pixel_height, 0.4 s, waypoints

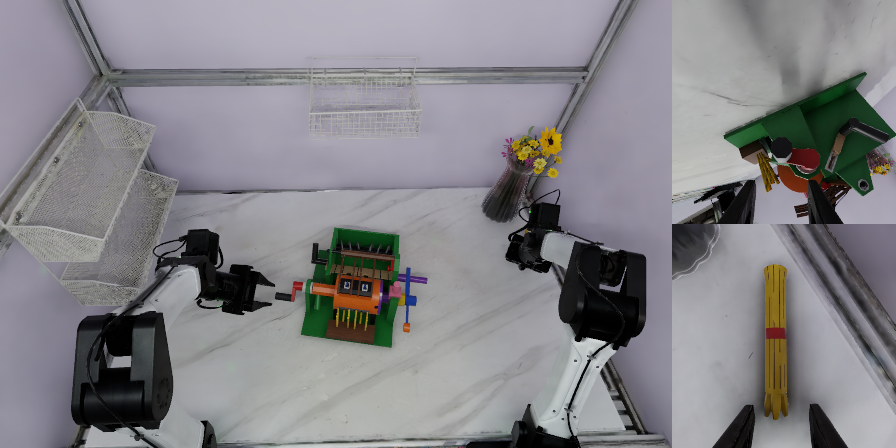R 506 855 596, 26 85 45, 88 -1 -48, 36. L -152 778 439, 65 71 25, 15 -45 88, 37. Camera 878, 0 77 64, 100 0 0

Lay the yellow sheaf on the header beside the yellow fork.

R523253021502499499501 L267294101500500500501
